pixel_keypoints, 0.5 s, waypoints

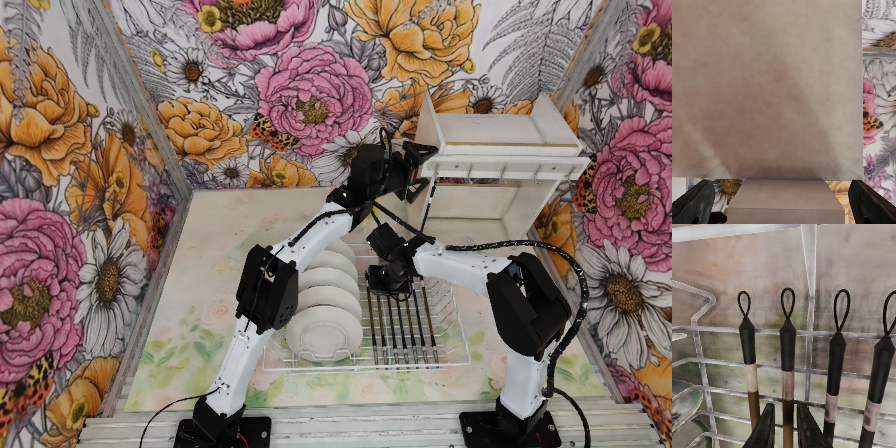R 113 178 926, -22 49 84, 98 12 18, 17. L 219 -136 819, 89 -34 31, 1 -67 -75, 93. Camera 868, -1 -65 -76

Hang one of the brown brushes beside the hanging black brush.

R558578498538603499545605496 L549437500595396519589432482
